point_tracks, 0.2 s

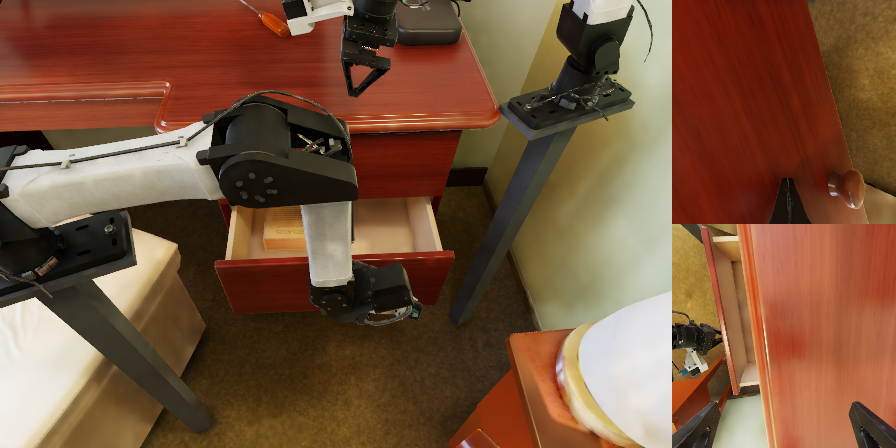R 29 -231 619, -20 53 83, 3 -84 54, 94. L 51 117 813, 20 -2 98, -29 95 7, 0. Camera 842, 0 -62 -79
0: (378.7, -13.1, 0.520)
1: (355.0, 93.5, 0.588)
2: (355.7, 44.3, 0.650)
10: (352.1, 295.6, 0.696)
11: (360.9, 289.2, 0.814)
12: (364.0, 279.5, 0.812)

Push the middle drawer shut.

0: (378.4, -13.3, 0.520)
1: (354.9, 93.4, 0.588)
2: (355.5, 44.1, 0.650)
10: (352.2, 272.9, 0.719)
11: (360.9, 265.3, 0.837)
12: (363.7, 255.9, 0.834)
